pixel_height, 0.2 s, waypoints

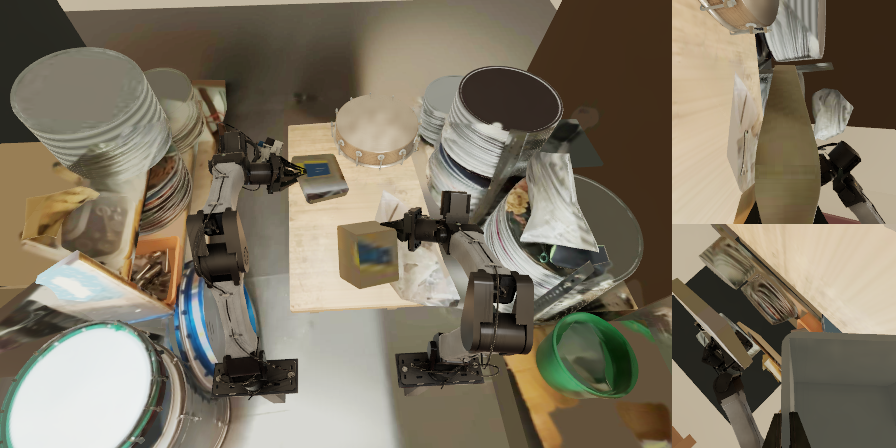R 122 802 480, -88 36 32, 3 71 -70, 6. L -98 761 621, 93 29 23, 30 -96 0, 20. Camera 964, 0 85 52, 100 1 0

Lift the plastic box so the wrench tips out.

R382221198532485492494 L301174203500500500480
